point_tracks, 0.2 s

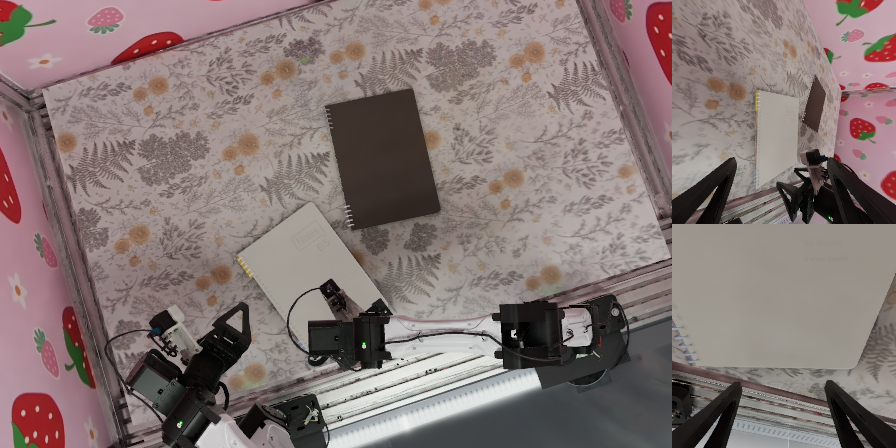R 45 208 1368, -4 12 99, 80 -59 11, 87. L -185 171 1246, 28 -65 71, 53 -51 -68, 96. Camera 1422, 0 -11 -99
0: (365.0, 335.4, 1.249)
1: (337.3, 350.5, 1.362)
2: (382.3, 316.6, 1.374)
10: (200.6, 378.1, 1.161)
11: (244.2, 308.3, 1.207)
12: (215.2, 336.0, 1.285)

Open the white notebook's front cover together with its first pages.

0: (366.6, 337.2, 1.253)
1: (341.7, 351.3, 1.369)
2: (386.3, 317.9, 1.376)
10: (200.3, 379.3, 1.155)
11: (245.0, 309.3, 1.198)
12: (216.0, 335.7, 1.278)
